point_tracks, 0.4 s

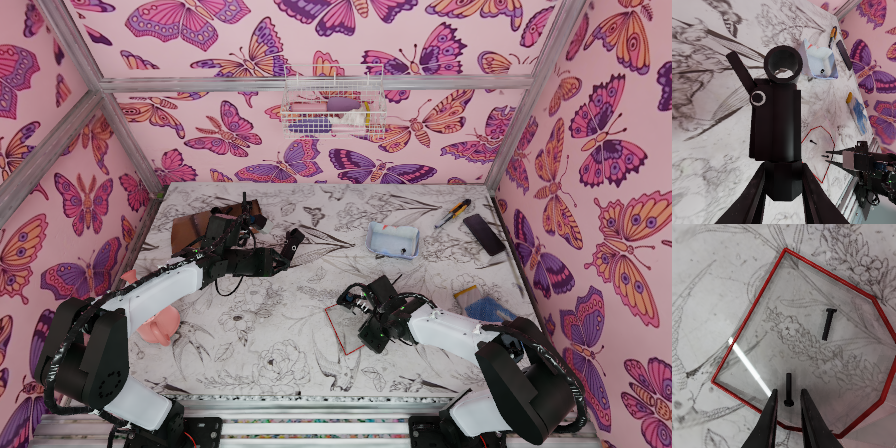R 77 275 888, -31 40 86, 59 -63 51, 19. L -137 99 881, 68 12 72, 73 -10 -67, 30. Camera 884, -1 -62 -78
0: (387.4, 325.4, 0.785)
1: (362.3, 338.7, 0.878)
2: (370.7, 326.7, 0.898)
10: (239.3, 261.8, 0.794)
11: (287.8, 263.3, 0.864)
12: (275.3, 263.9, 0.898)

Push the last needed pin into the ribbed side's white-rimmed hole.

0: (387.4, 325.5, 0.785)
1: (363.0, 338.6, 0.879)
2: (370.5, 327.8, 0.897)
10: (239.3, 261.7, 0.794)
11: (283.9, 263.5, 0.874)
12: (278.9, 263.7, 0.888)
